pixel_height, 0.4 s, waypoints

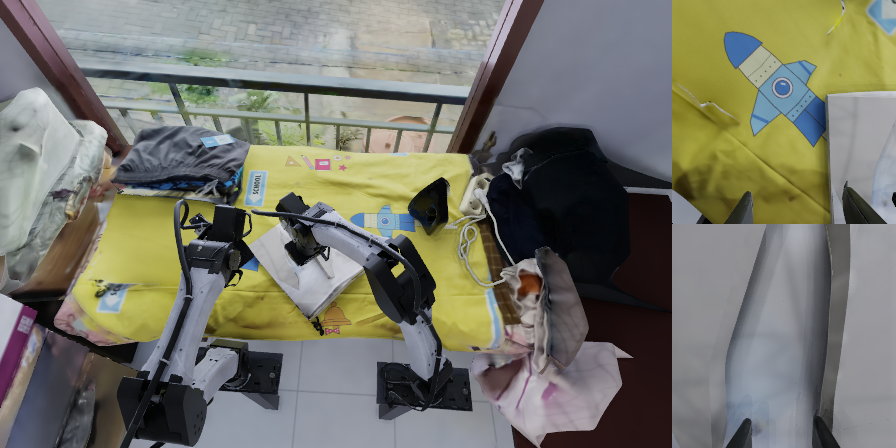R -70 927 452, -15 98 14, 78 3 62, 32. L -240 817 389, -21 88 42, 76 -13 64, 51. Camera 976, 2 86 51, 100 -2 0

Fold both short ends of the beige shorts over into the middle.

R315231121510501512507 L229259159500500500501
